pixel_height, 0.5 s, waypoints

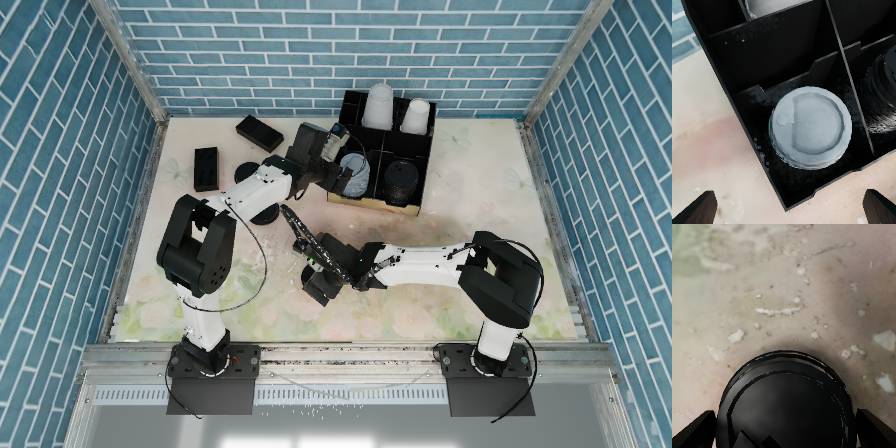R -27 897 334, -41 88 26, 53 0 85, 90. L 3 798 584, 41 71 58, 81 0 -58, 94. Camera 936, 1 88 47, 100 -1 0

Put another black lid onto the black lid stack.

R355235120503523503497 L285166122505480498501
